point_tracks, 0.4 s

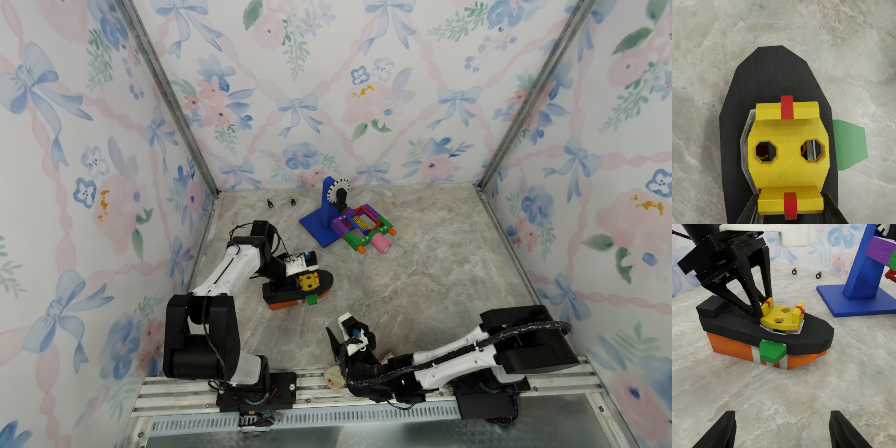R 9 265 724, -50 -49 71, 85 -41 32, 55. L -114 171 825, 48 46 75, 21 76 -61, 32. Camera 859, 1 -62 -78
0: (366.4, 365.1, 0.639)
1: (327.0, 333.5, 0.712)
2: (351.6, 318.3, 0.736)
10: (270.9, 267.8, 0.735)
11: (298.5, 289.7, 0.809)
12: (296.3, 274.2, 0.840)

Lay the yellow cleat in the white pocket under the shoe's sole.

0: (366.3, 365.1, 0.639)
1: (326.8, 333.6, 0.712)
2: (351.8, 318.2, 0.736)
10: (270.7, 268.0, 0.740)
11: (297.0, 283.9, 0.826)
12: (295.9, 278.0, 0.838)
